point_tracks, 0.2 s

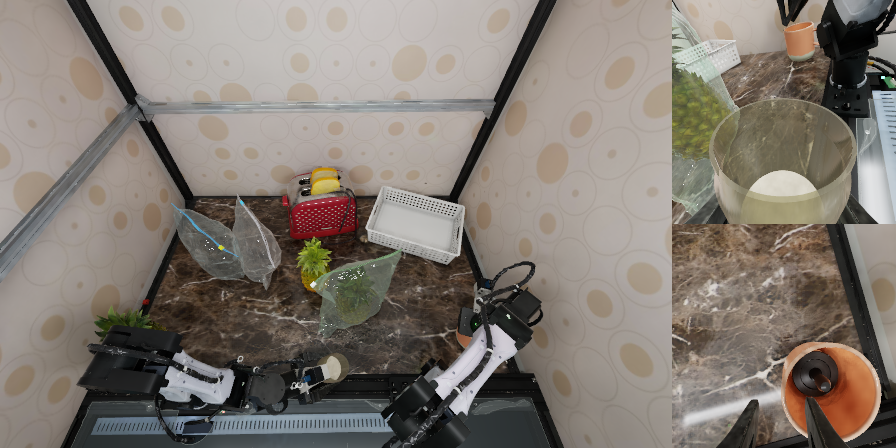R 365 267 760, 10 25 96, 97 20 -15, 35. L -17 375 719, 87 -9 48, 31 86 -41, 65. Camera 883, 1 -64 -77
0: (488.5, 326.3, 0.645)
1: (459.1, 319.3, 0.764)
2: (480.2, 324.4, 0.756)
10: (284.9, 386.2, 0.661)
11: (334.6, 387.3, 0.701)
12: (324.6, 351.9, 0.736)

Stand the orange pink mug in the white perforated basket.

0: (483.8, 327.3, 0.666)
1: (455.9, 320.2, 0.785)
2: (476.6, 325.4, 0.777)
10: (284.9, 386.0, 0.661)
11: (333.5, 383.6, 0.705)
12: (325.6, 355.3, 0.733)
